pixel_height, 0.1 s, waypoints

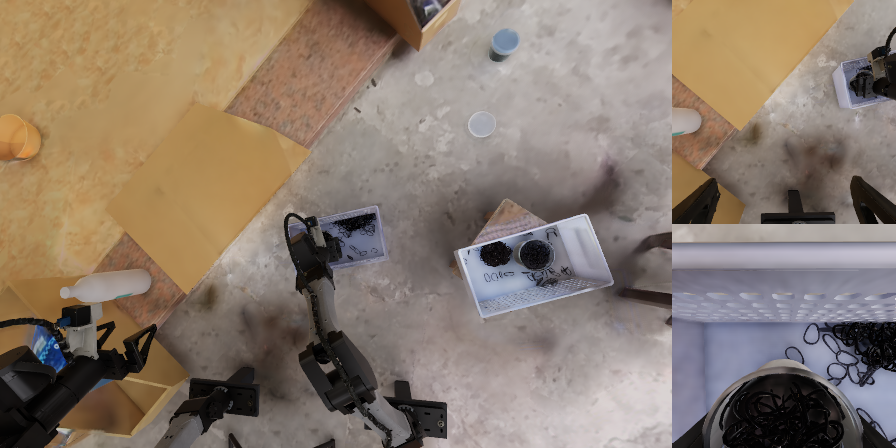R -198 963 2, -9 92 39, 98 0 21, 76. L -503 553 -169, 2 89 46, 100 -1 -1, 93. Camera 1021, -16 99 6, 99 16 0

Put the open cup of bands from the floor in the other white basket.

R325241044504501500499 L130329468
